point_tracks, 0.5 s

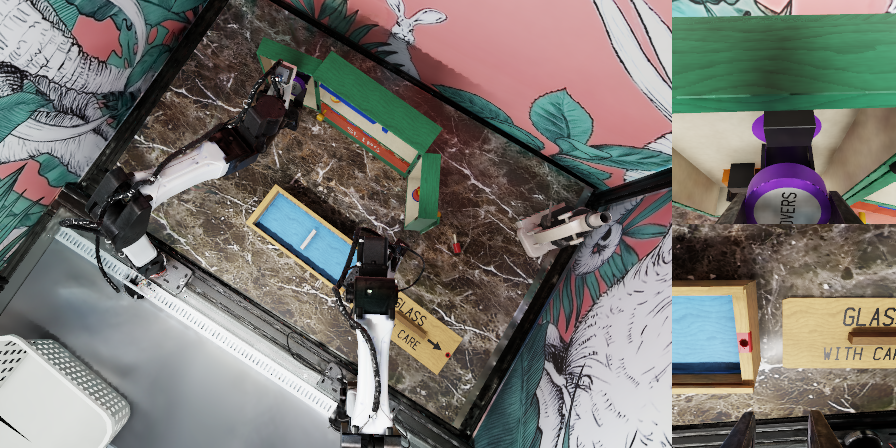R 72 133 1045, 4 6 100, 80 60 -7, 29. L -97 -309 1098, 37 -74 56, 91 41 -6, 45. Camera 1229, 0 -12 -99
0: (370.4, 289.2, 0.925)
1: (359.9, 278.4, 1.047)
2: (378.0, 292.0, 1.043)
10: (270.0, 122.0, 1.031)
11: (306.5, 95.1, 1.096)
12: (280.7, 83.9, 1.100)

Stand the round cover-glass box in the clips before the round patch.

0: (370.5, 288.9, 0.926)
1: (359.8, 278.2, 1.048)
2: (378.2, 292.0, 1.044)
10: (274.8, 118.0, 1.038)
11: (308.9, 86.5, 1.094)
12: (285.1, 76.9, 1.098)
